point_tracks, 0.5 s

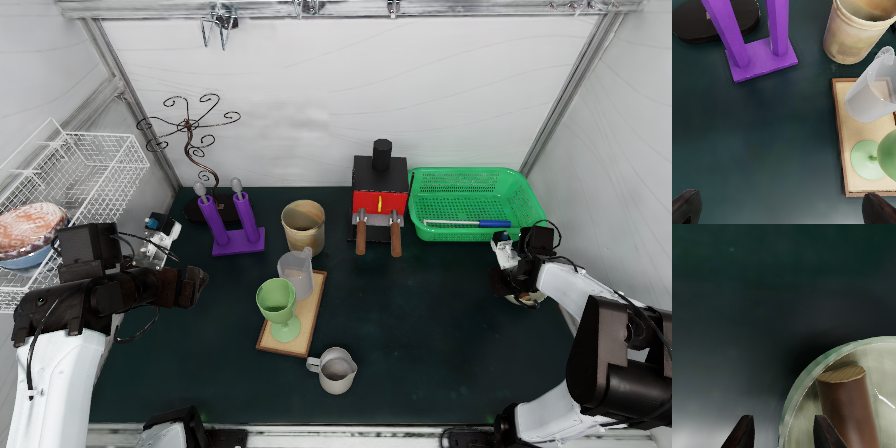R 421 149 837, 12 25 96, 98 -16 -8, 36. L -295 96 622, 16 -2 99, 97 17 -15, 94. Camera 792, -1 -65 -76
0: (520.7, 277.9, 0.721)
1: (489.7, 283.8, 0.839)
2: (512.3, 280.6, 0.834)
10: (131.7, 288.1, 0.504)
11: (207.9, 280.3, 0.614)
12: (153.9, 268.9, 0.631)

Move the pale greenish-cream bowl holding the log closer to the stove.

0: (520.6, 277.9, 0.721)
1: (497.0, 282.7, 0.837)
2: (505.0, 281.6, 0.836)
10: (131.8, 287.9, 0.504)
11: (207.6, 280.1, 0.615)
12: (153.5, 268.9, 0.631)
